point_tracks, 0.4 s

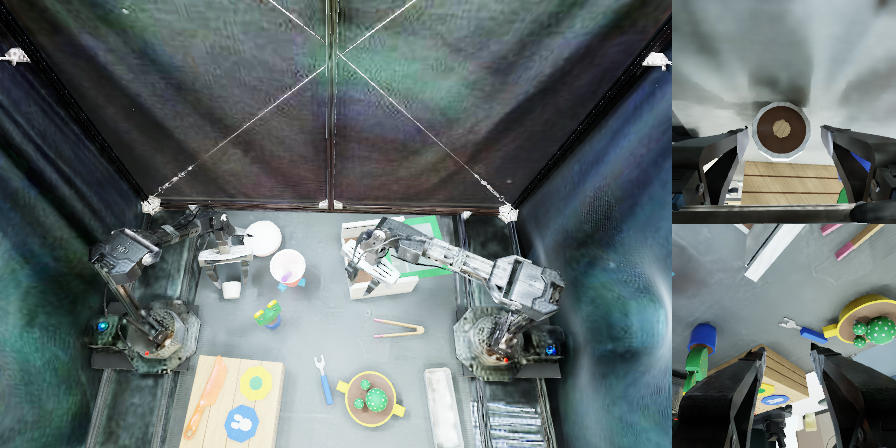R 59 165 1054, -19 69 70, 77 55 -34, 33. L -311 179 1225, 7 86 50, 99 -12 7, 65. Camera 1220, 2 -43 -90
0: (370.3, 258.9, 0.970)
1: (350.8, 282.1, 1.063)
2: (367.0, 294.5, 1.045)
10: (223.5, 250.5, 1.165)
11: (246.1, 282.0, 1.228)
12: (217.5, 285.8, 1.222)

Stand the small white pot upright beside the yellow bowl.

0: (370.3, 258.9, 0.970)
1: (350.8, 282.0, 1.063)
2: (367.3, 294.6, 1.045)
10: (223.3, 250.9, 1.166)
11: (241.5, 282.9, 1.228)
12: (221.9, 285.5, 1.223)
